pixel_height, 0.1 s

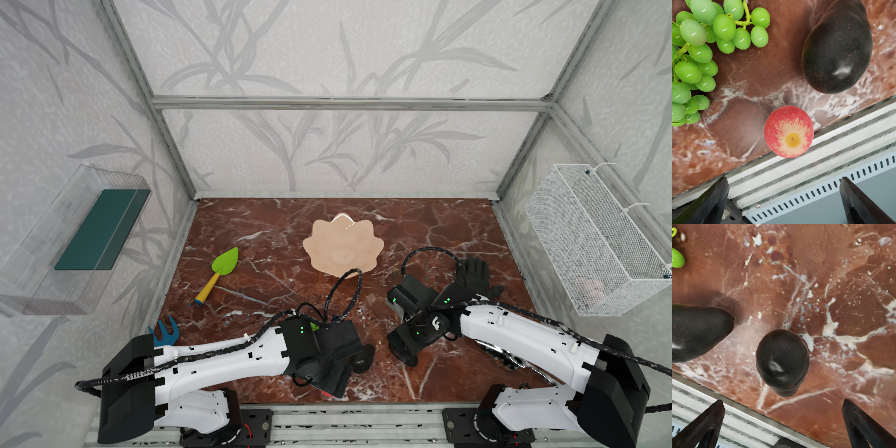R 191 796 293, -11 99 11, 85 4 53, 90. L -16 790 208, 15 99 6, 91 -12 -40, 84. Camera 893, 1 77 64, 100 -1 0

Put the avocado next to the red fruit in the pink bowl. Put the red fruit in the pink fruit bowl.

R405344064500499500501 L328380066499500501501
